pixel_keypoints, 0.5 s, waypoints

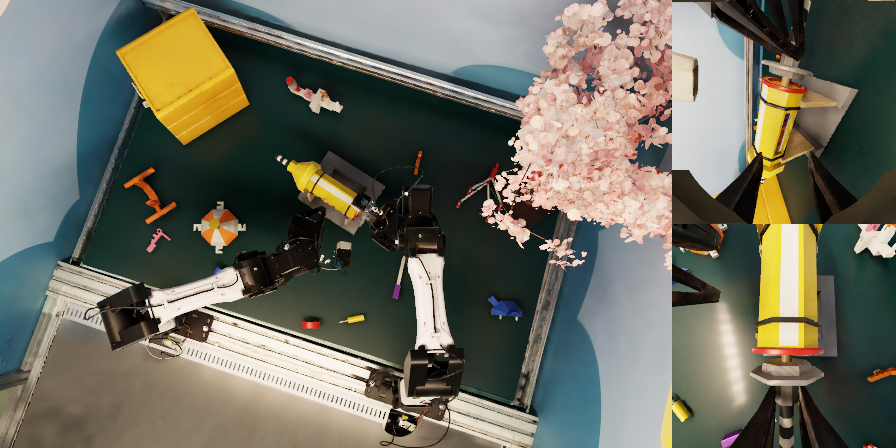R 91 -10 1286, -44 -17 88, 54 -83 10, 22. L -36 -12 1264, 47 -61 64, -9 68 73, 50. Camera 1404, 0 -13 -99

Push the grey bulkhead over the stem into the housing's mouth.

R564503501534496502539484501 L458543500483506498486477502
